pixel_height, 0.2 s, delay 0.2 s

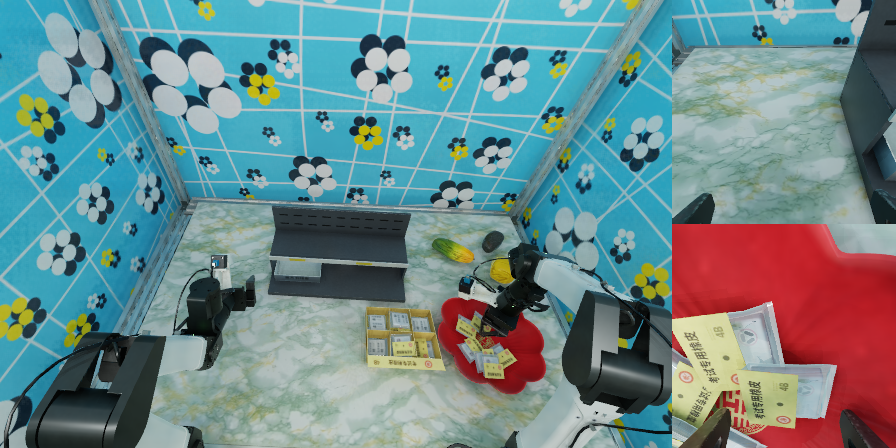R 410 762 360, -16 99 -2, 57 11 81, 66. L -244 715 448, 1 40 92, 100 -1 -1, 93. Camera 797, 2 74 67, 100 -3 0

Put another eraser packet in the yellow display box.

R485325025501501500500 L234279082
